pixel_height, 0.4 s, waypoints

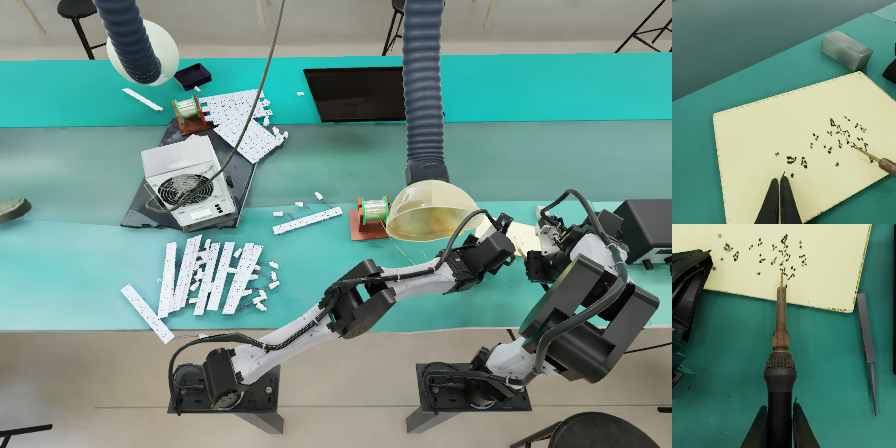R 452 780 390, 2 94 33, 100 0 -8, 15. L 392 826 503, 55 45 70, 79 0 -61, 0. Camera 842, -1 83 56, 100 1 0

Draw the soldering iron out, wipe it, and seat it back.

R542274093498498503485 L489242013498501503500
